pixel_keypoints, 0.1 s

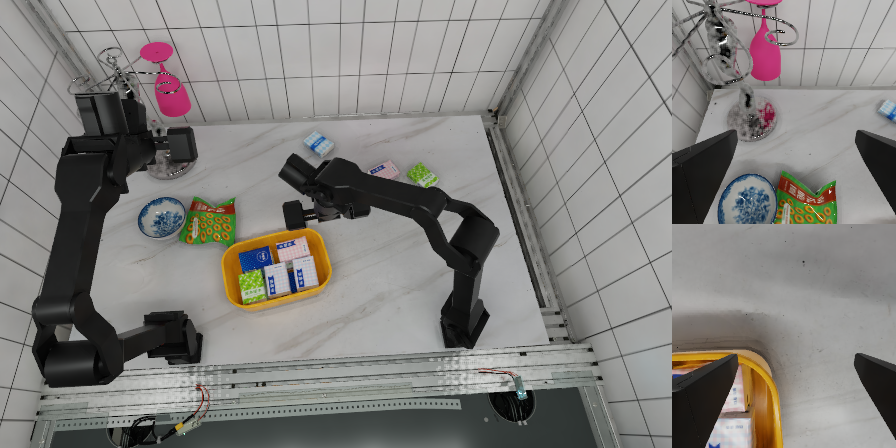R -25 -16 903, -7 21 98, 98 -19 11, 86. L -354 -167 752, -6 -41 91, 100 -6 4, 86. Camera 893, 0 -47 -88

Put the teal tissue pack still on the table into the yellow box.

R519444527494470526534462522 L296396500
